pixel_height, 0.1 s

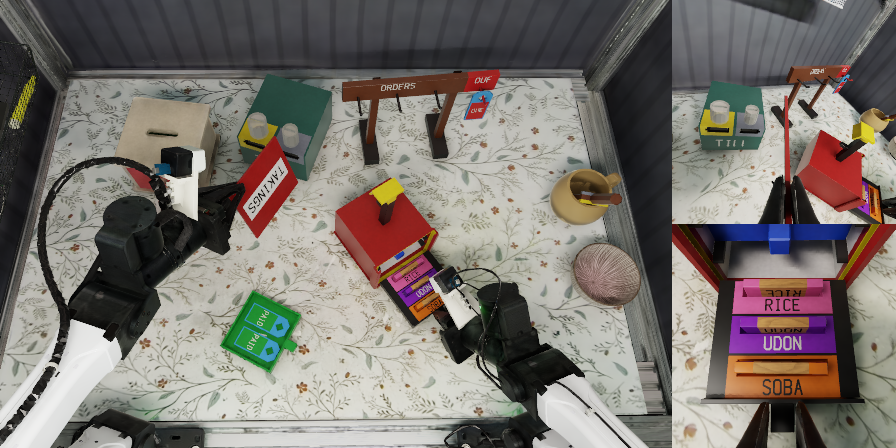R 198 891 215, -36 78 52, 82 0 57, 16. L -140 674 342, 56 29 78, 82 -33 -46, 4. Camera 928, 1 92 40, 100 -1 0

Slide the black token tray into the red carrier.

R441309037501500501484 L235191254500500500496
